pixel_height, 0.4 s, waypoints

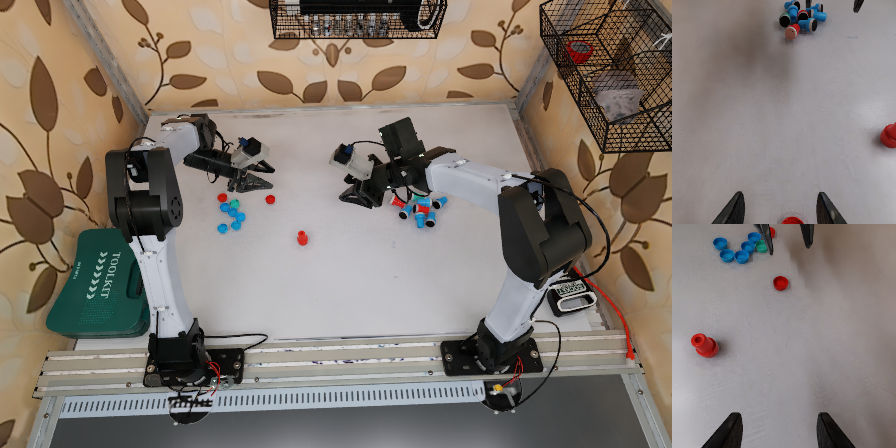R 16 711 531, -73 65 22, 24 -5 97, 47. L -173 741 589, 87 50 2, -2 7 -100, 44. Camera 831, -1 85 52, 100 1 0

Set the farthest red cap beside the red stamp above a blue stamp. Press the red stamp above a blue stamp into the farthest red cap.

R394186081466518411501 L266190046491504499499
